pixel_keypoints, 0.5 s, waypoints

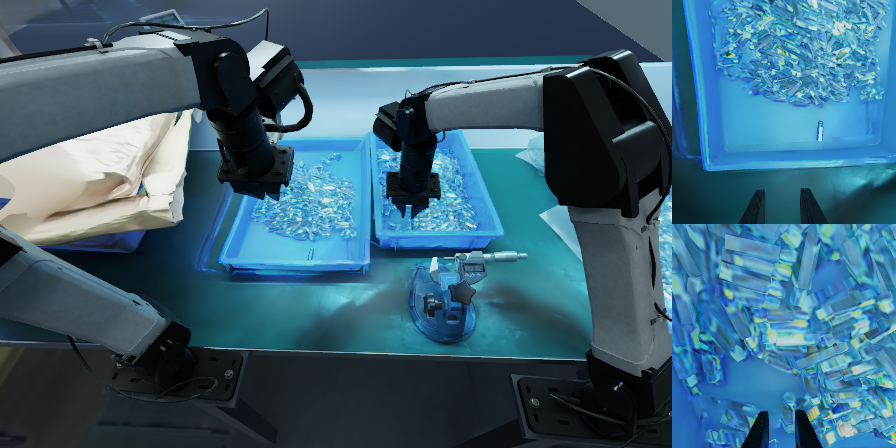R 155 -24 682, 7 63 78, 99 4 -12, 17. L -111 -51 535, 5 44 90, 100 5 -8, 23. Camera 542, -4 -65 -76

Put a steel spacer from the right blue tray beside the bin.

R577431522565492514579493515 L413386499449456498421454500
